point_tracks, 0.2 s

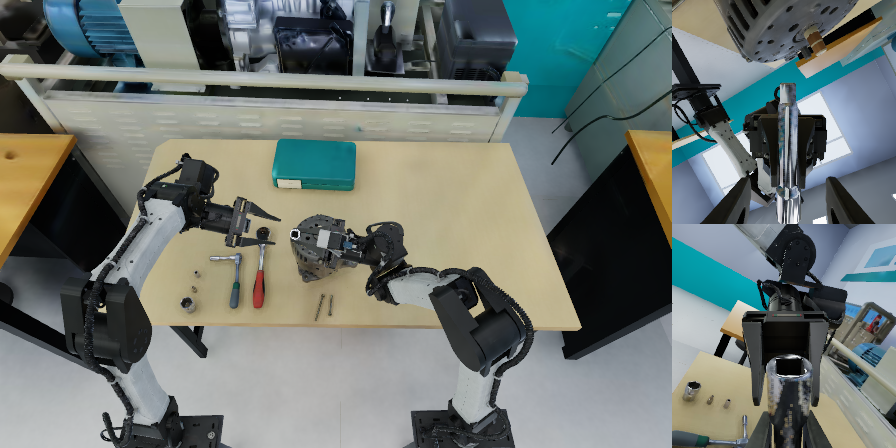R -79 25 821, -97 -22 -8, 21 -97 9, 19. L -134 15 837, 93 23 30, 21 -97 8, 46. Camera 948, 1 -56 -83
0: (353.8, 248.3, 0.830)
1: (295.6, 245.2, 0.819)
2: (299.8, 226.7, 0.822)
10: (214.5, 217.7, 0.802)
11: (275.9, 215.7, 0.840)
12: (268.8, 246.1, 0.834)

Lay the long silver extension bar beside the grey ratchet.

0: (354.4, 247.9, 0.827)
1: (297.0, 240.4, 0.816)
2: (299.1, 230.9, 0.818)
10: (214.6, 217.7, 0.802)
11: (275.9, 215.7, 0.840)
12: (268.9, 246.2, 0.835)
